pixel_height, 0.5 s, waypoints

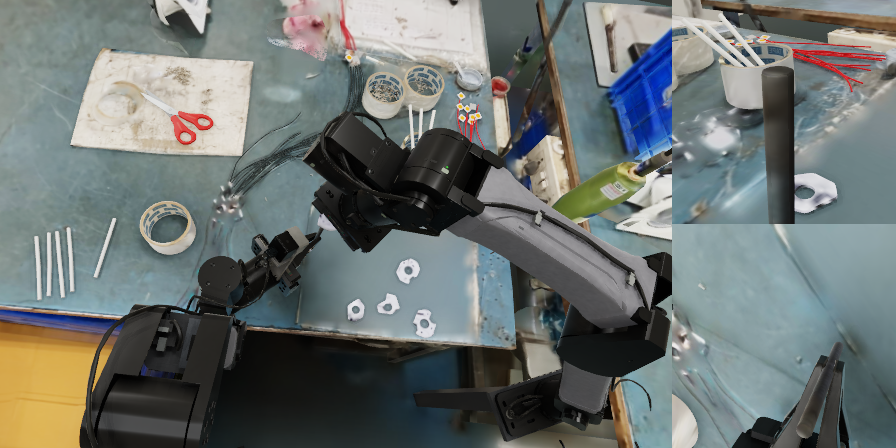R 69 544 246, -23 93 28, 69 36 -63, 40. L 44 656 248, 78 6 62, 61 8 -79, 7. Camera 744, 12 91 39, 99 -13 0

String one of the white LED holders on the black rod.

R333218185497500497495 L312240091501500500493
